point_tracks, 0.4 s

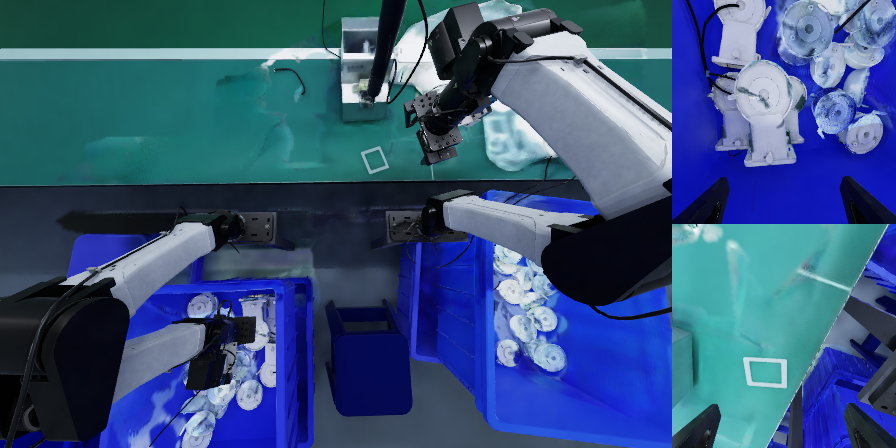R 187 -185 495, -5 8 100, 34 94 -6, 90. L -294 315 642, -16 41 90, -98 2 -18, 81. Camera 961, 1 -17 -98
0: (447.9, 111.2, 0.376)
1: (409.4, 120.4, 0.498)
2: (426.8, 165.0, 0.492)
10: (224.0, 332.1, 0.535)
11: (217.6, 332.7, 0.633)
12: (254.3, 329.1, 0.651)

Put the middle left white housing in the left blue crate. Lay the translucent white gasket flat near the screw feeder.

0: (448.0, 111.3, 0.376)
1: (409.4, 120.5, 0.498)
2: (426.8, 165.1, 0.492)
10: (219.5, 333.2, 0.515)
11: (213.7, 333.3, 0.614)
12: (251.6, 329.5, 0.632)
